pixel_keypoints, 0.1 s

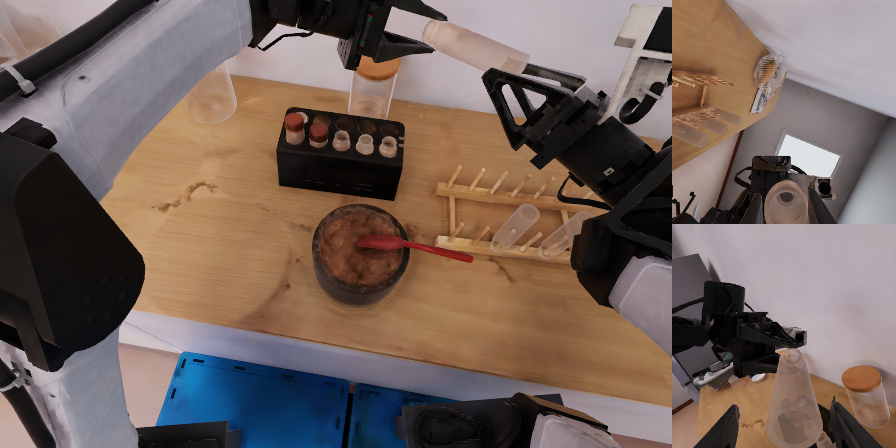R 172 -150 367, -68 -71 17, 60 -41 68, 59. L 102 -212 400, 96 9 27, 25 -73 -64, 27. Camera 556, 4 -46 -89

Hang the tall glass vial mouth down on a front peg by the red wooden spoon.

R758380501651266494677250499 L486163484601175487586234478
